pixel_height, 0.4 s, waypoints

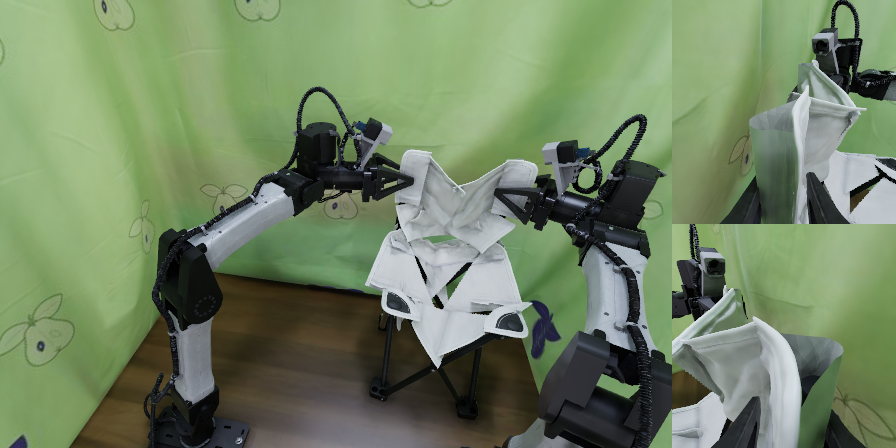R 322 345 576, -77 1 64, 64 0 77, 38. L 140 341 616, 100 1 -2, -2 -2 -100, 30. Camera 799, 0 60 80, 100 0 0

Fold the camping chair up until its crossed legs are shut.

R462189455500477501492 L410183456501506500493
